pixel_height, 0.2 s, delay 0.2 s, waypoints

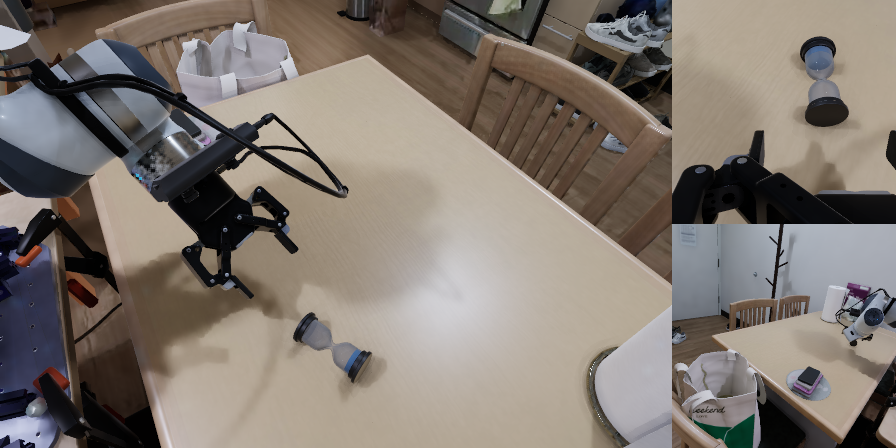R -86 451 274, 66 58 -48, -60 1 -80, 88. Camera 533, 0 78 63, 100 1 0

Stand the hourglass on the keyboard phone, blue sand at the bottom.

R271286074498500500499
